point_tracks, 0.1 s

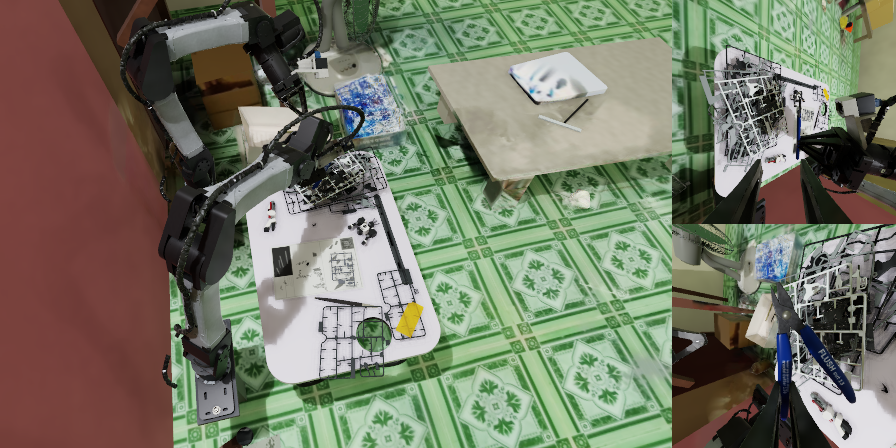R -68 -154 1052, 0 -20 98, 40 90 18, 11. L -80 -270 1060, 51 80 33, 20 26 -94, 40. Camera 1223, 0 -53 -85
0: (304.1, 163.1, 0.934)
1: (305.0, 154.2, 1.049)
2: (310.3, 166.0, 1.055)
10: (275.6, 68.0, 1.020)
11: (304.6, 113.4, 1.032)
12: (301.4, 112.8, 1.088)

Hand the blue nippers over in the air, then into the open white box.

0: (303.8, 154.1, 0.925)
1: (305.8, 143.5, 1.038)
2: (310.3, 153.4, 1.044)
10: (275.9, 71.6, 1.012)
11: (306.2, 116.1, 1.019)
12: (303.6, 116.1, 1.076)
